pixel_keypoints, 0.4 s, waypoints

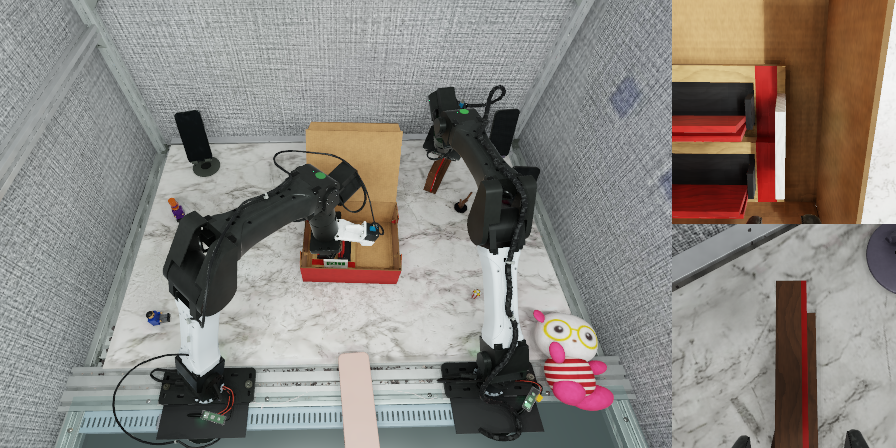R 306 -208 1021, 27 3 96, 88 39 -26, 40. L -11 63 855, 13 56 82, -4 83 -56, 17. Camera 856, 0 -55 -84

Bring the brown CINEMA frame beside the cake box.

R607381525595390523617402522 L487498500495552499496528503
